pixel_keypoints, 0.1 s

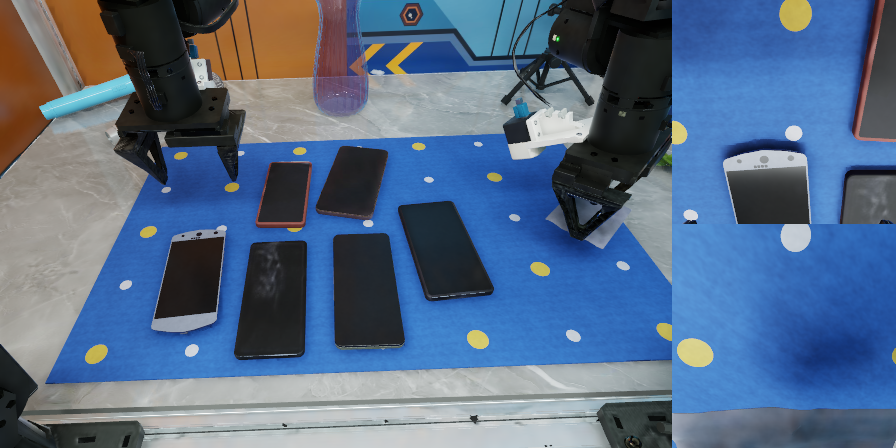R 293 -16 462, 12 77 63, 71 -51 48, 78. L -163 -63 481, 2 66 75, 100 -4 0, 81. Camera 392, -3 -72 -70

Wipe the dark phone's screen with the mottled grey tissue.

R786369545742538539767479532 L328280500403419500322424500
